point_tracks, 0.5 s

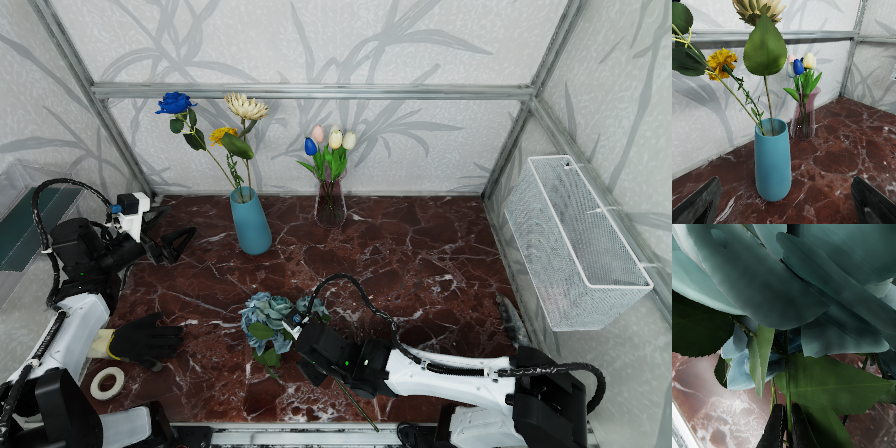R -65 273 773, -50 13 86, 66 -58 48, 3. L -344 -7 766, 65 -52 56, 76 49 -43, 95. Camera 885, 0 -64 -77
0: (333.3, 359.8, 0.671)
1: (302.4, 352.7, 0.768)
2: (309.7, 344.9, 0.779)
10: (123.0, 252.0, 0.699)
11: (192.9, 233.9, 0.742)
12: (162.8, 208.4, 0.791)

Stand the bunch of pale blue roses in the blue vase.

0: (333.3, 357.0, 0.669)
1: (301.5, 347.9, 0.766)
2: (307.9, 341.1, 0.775)
10: (123.0, 252.1, 0.699)
11: (192.9, 233.9, 0.742)
12: (162.7, 208.4, 0.791)
